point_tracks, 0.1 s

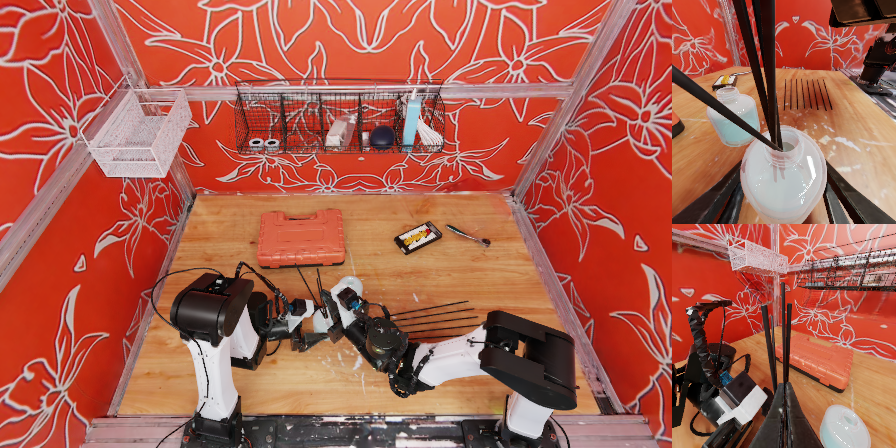R -23 162 778, -65 -58 49, 76 -51 40, 3. L -31 252 882, 96 -6 27, 22 74 -63, 68. Camera 877, 0 -65 -76
0: (361.9, 335.0, 0.719)
1: (321.7, 298.5, 0.774)
2: (329.5, 292.6, 0.783)
10: (276.7, 328.7, 0.850)
11: (327.4, 338.6, 0.854)
12: (320.7, 307.0, 0.909)

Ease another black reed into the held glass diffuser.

0: (361.3, 337.1, 0.723)
1: (322.2, 299.8, 0.778)
2: (329.1, 294.7, 0.786)
10: (276.7, 328.8, 0.850)
11: (327.1, 337.0, 0.857)
12: (321.0, 308.4, 0.907)
